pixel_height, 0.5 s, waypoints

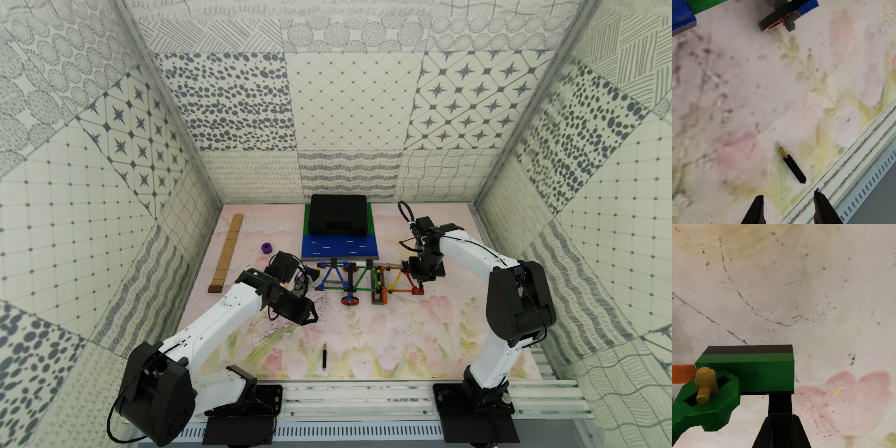R 273 797 426, 0 100 2, 100 0 -5, 10. L -78 749 283, 51 86 -2, 75 -46 -48, 29. Camera 877, -1 77 64, 100 1 0

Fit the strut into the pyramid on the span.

R420279080499500500490 L320346078439465566506
